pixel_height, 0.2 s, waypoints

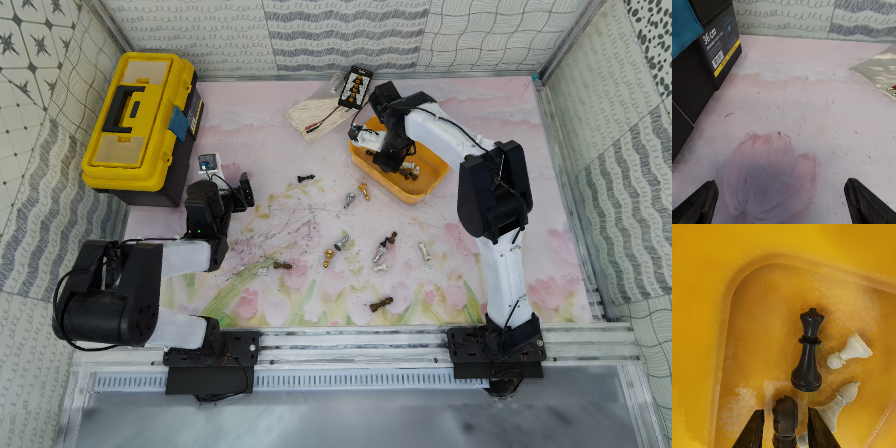R 121 812 480, -3 99 12, 47 -9 88, 28. L -274 762 410, -9 44 89, 100 0 10, 84. Camera 838, -1 93 36, 100 2 0

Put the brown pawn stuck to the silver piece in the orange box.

R389160038503499503499 L226180076
